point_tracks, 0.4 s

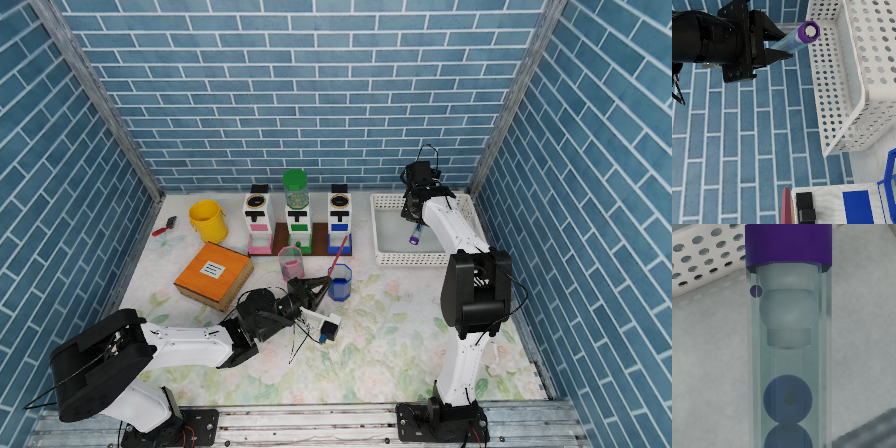R 253 -25 946, 29 11 95, 90 31 -31, 25. L -23 137 775, 76 -45 48, -6 69 73, 7. Camera 867, 0 -64 -77
0: (422.0, 209.2, 0.831)
1: (416.1, 213.1, 0.953)
2: (431.4, 217.8, 0.939)
10: (284.2, 310.9, 0.717)
11: (326.1, 285.0, 0.785)
12: (326.5, 278.7, 0.765)

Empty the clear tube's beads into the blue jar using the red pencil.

0: (432.3, 197.3, 0.838)
1: (431.7, 201.2, 0.954)
2: (441.4, 205.0, 0.943)
10: (310.7, 310.5, 0.741)
11: (352.4, 283.8, 0.791)
12: (352.6, 279.9, 0.775)
